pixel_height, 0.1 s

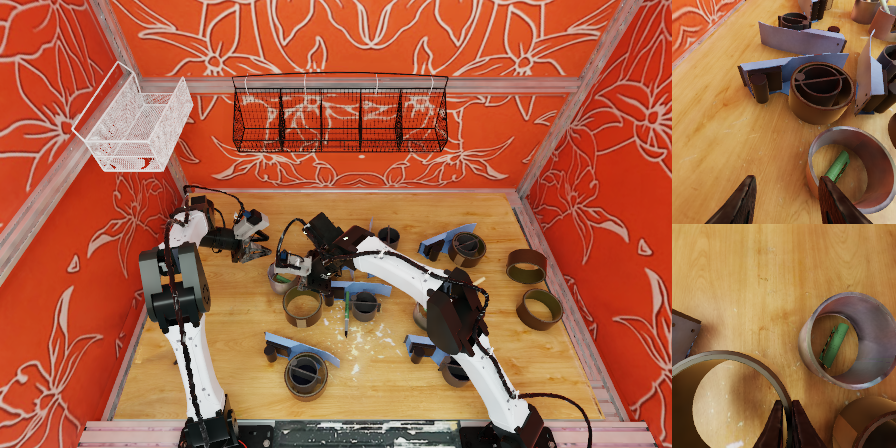R -87 812 467, -56 83 -1, 0 1 100, 7. L -191 792 583, 82 53 22, 26 0 -97, 45. Camera 894, 0 77 64, 100 0 0

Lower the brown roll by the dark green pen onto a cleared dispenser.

R304275142504501505493 L266245101501499501501
